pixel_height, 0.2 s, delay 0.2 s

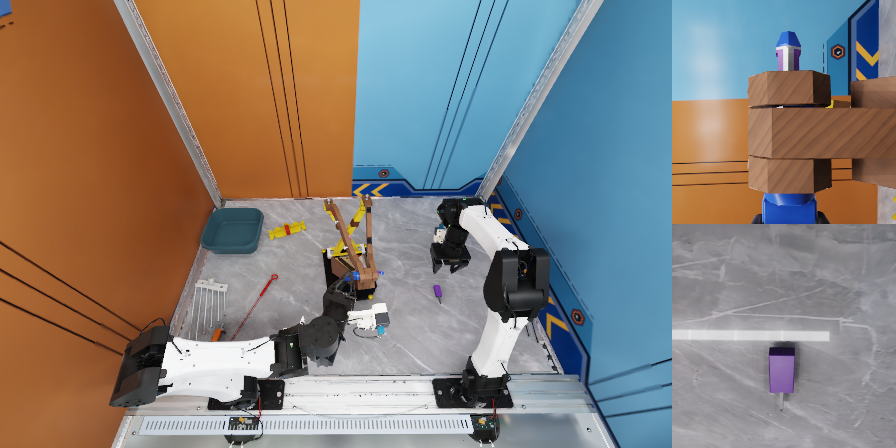R 334 775 456, -1 99 -17, 100 1 0, 53. L 23 594 327, 33 2 94, -3 100 -1, 22. Camera 876, -1 76 64, 100 1 0

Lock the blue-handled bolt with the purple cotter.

R440277059503499500501 L349279282500500500478
